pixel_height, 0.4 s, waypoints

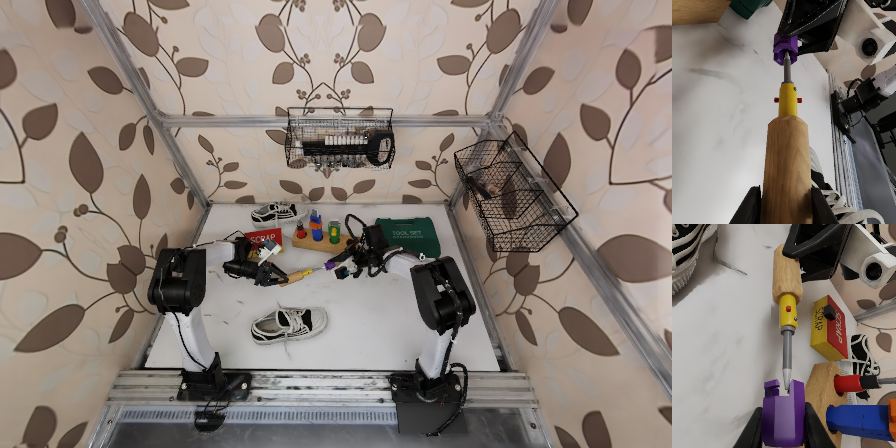R -20 801 475, -88 47 10, -30 -70 65, 27. L -183 809 428, 94 31 -12, 15 -72 -67, 30. Camera 912, -1 77 63, 100 1 0

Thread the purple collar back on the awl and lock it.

R331265113501500500473 L285278102500500500470
